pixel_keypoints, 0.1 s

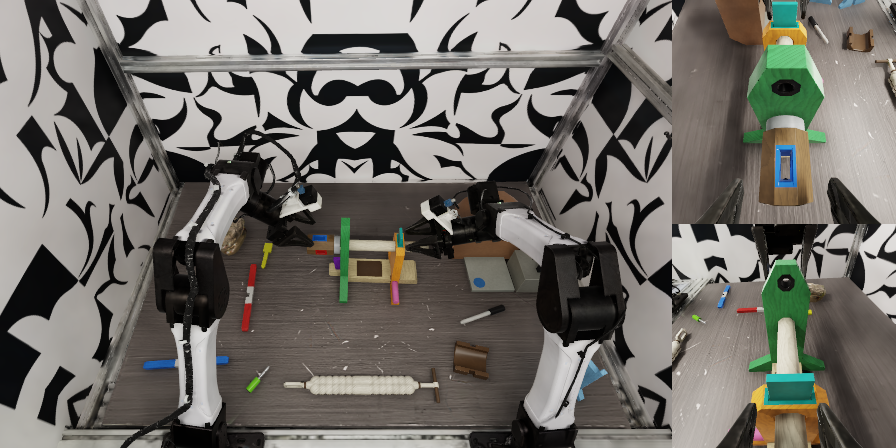R 174 35 889, -95 17 27, 5 -76 64, 42. L -63 17 887, 77 42 48, -4 78 -63, 60. Camera 882, 0 -63 -78

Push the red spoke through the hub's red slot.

R636504492582534485580497490 L429477500472534497475489502
